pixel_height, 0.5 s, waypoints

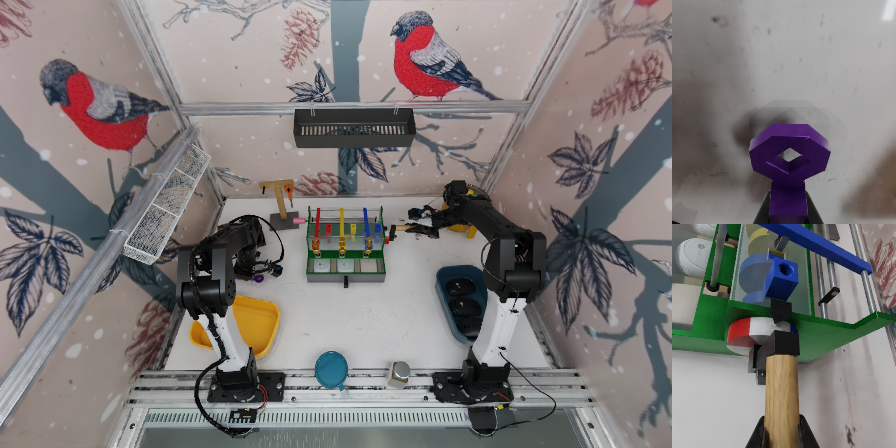R 242 710 599, -74 64 23, 0 -34 94, 17. L -317 819 478, -25 97 -2, -9 -5 -99, 16. Camera 848, -1 75 66, 100 1 0

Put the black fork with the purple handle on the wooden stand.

R409228138500500500487 L259256116549454489493
